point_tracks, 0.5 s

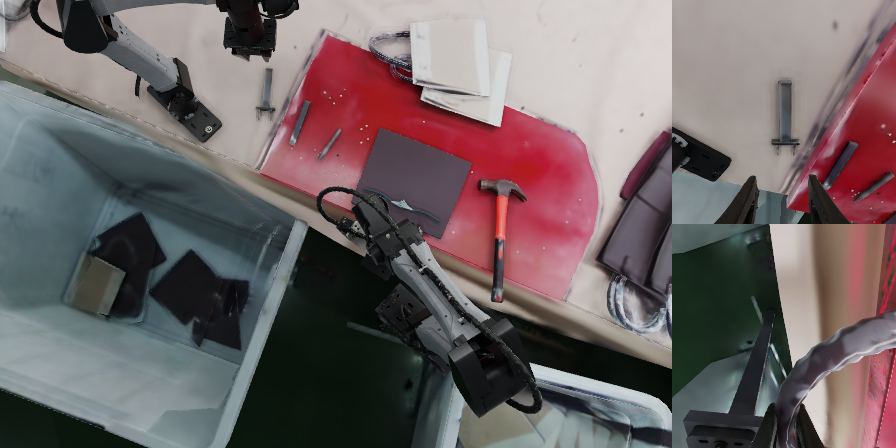R 104 71 974, 1 16 99, 56 -82 13, 15. L -170 -362 948, -1 16 99, 100 5 1, 38. Camera 990, 0 -16 -99
0: (388.5, 250.3, 0.856)
1: (378.4, 262.5, 0.972)
2: (386.9, 249.6, 0.977)
10: (246.8, 22.2, 0.830)
11: (270.7, 57.3, 0.948)
12: (243.8, 55.8, 0.948)

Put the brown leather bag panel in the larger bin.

0: (366.5, 252.5, 0.780)
1: (359.3, 261.9, 0.897)
2: (362.9, 252.9, 0.900)
10: (246.8, 22.3, 0.830)
11: (270.7, 57.3, 0.948)
12: (243.7, 55.9, 0.948)
